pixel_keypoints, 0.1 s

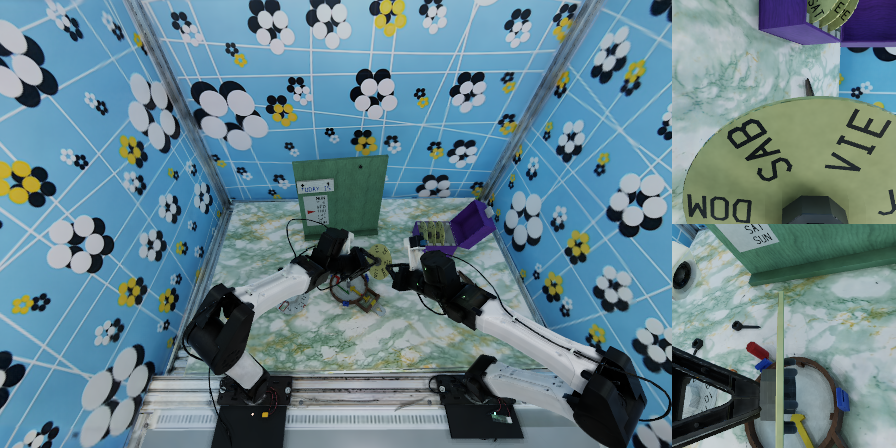R 158 129 796, -55 -19 81, 82 7 57, 2. L 105 123 831, 81 9 58, 53 -55 -64, 44. Camera 893, -2 -64 -77

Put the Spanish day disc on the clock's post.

R587588500552566503555566497 L505557496544547490530564499
